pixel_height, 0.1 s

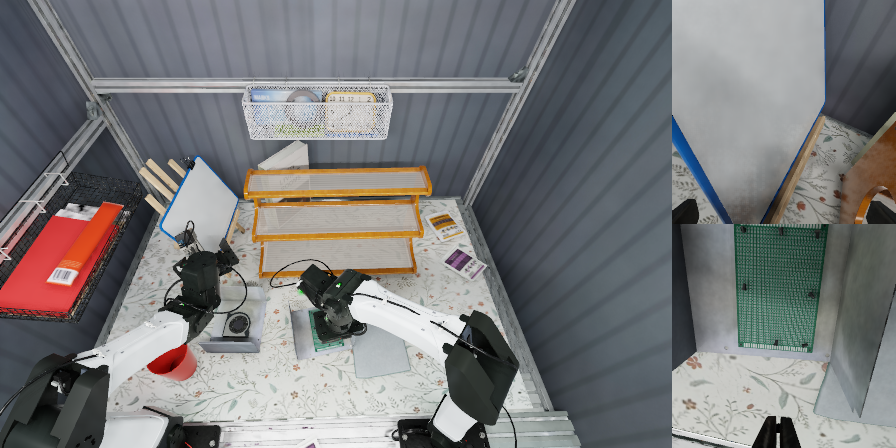R 8 768 287, -7 100 6, 96 5 27, 4. L -329 689 477, -31 28 91, 90 -21 38, 92. Camera 880, 1 77 64, 100 -1 0

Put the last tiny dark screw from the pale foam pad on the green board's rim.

R323341066503506504496 L207249191
